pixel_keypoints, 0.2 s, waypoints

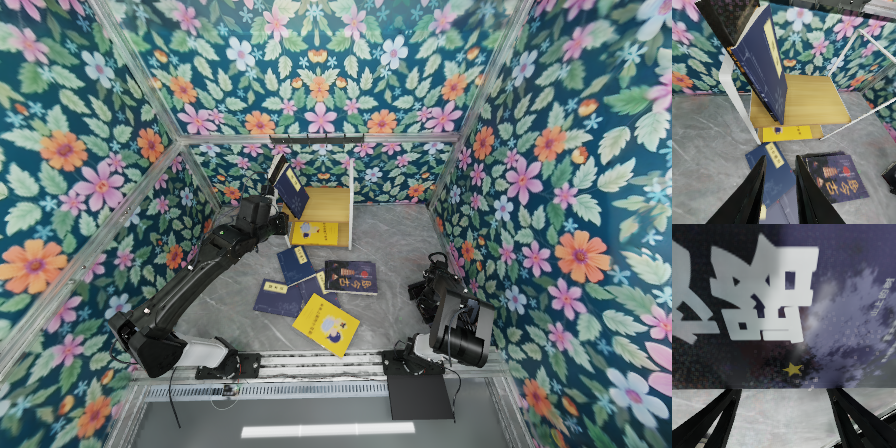R 321 331 865, -5 65 75, 30 73 -61, 89. L -179 -21 744, 21 -28 94, 98 3 -21, 32. Camera 891, 0 -64 -77

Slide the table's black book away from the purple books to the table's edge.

R597606502578602507595647500 L423523499454510492438510505
